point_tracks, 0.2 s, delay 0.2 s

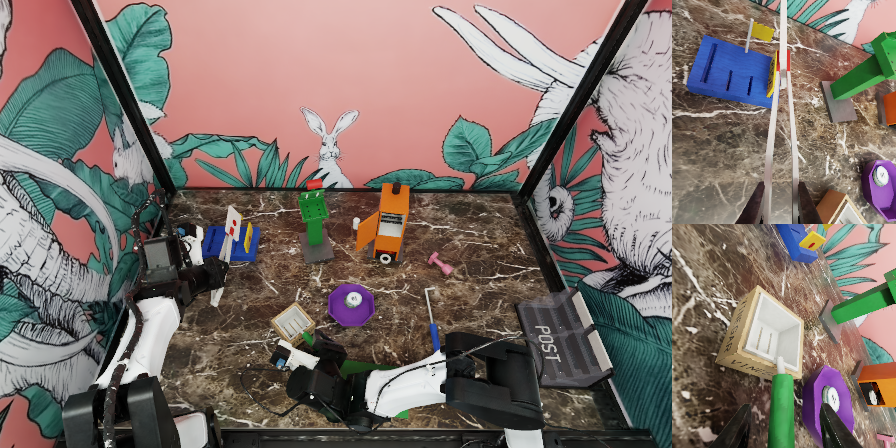R -51 269 844, -31 -35 88, 48 -86 -17, 49. L -265 101 856, 24 -12 96, 93 -27 -27, 22. Camera 887, 2 -64 -77
0: (328.6, 382.2, 0.738)
1: (306.0, 356.0, 0.850)
2: (320.3, 331.1, 0.838)
10: (187.2, 282.6, 0.741)
11: (227.7, 266.1, 0.851)
12: (212.4, 270.3, 0.862)

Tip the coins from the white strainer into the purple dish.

0: (327.8, 390.5, 0.700)
1: (304.9, 361.3, 0.813)
2: (320.7, 335.5, 0.800)
10: (207.4, 290.0, 0.731)
11: (249.9, 266.6, 0.830)
12: (241.4, 271.5, 0.844)
